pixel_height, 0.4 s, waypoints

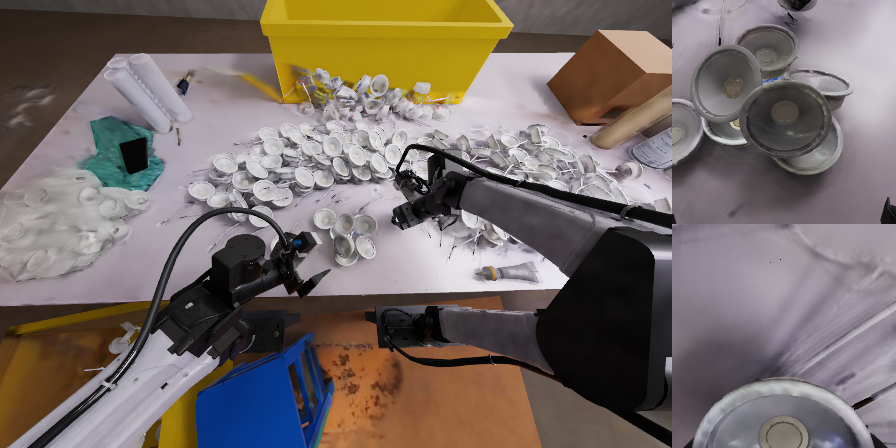R 213 510 257, -14 96 25, 90 2 44, 68. L -46 451 118, 71 54 46, 54 0 -84, 91. Camera 557, 1 91 41, 100 -1 0

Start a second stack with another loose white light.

R408218039498506495493 L315256106500500500501
